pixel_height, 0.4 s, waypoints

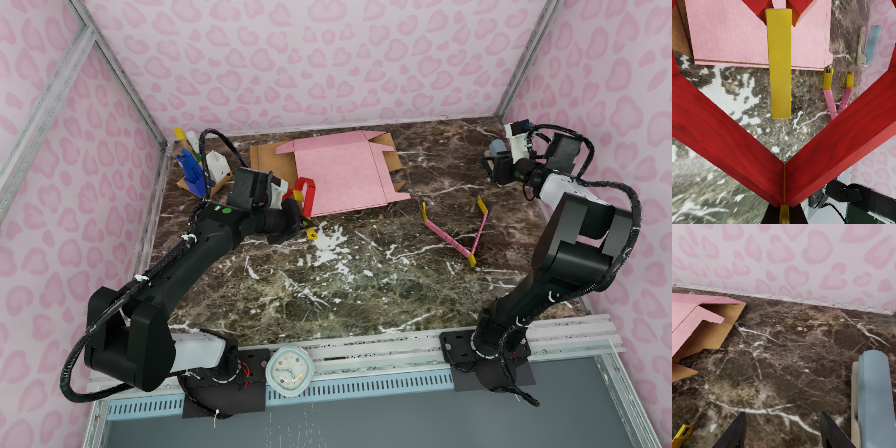R 391 713 629, -39 47 79, 91 9 40, 52. L -84 706 431, 66 68 33, 68 -72 11, 3. Camera 869, -2 85 52, 100 3 0

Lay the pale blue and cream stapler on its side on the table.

R515152120476535483499 L293238121450452539497
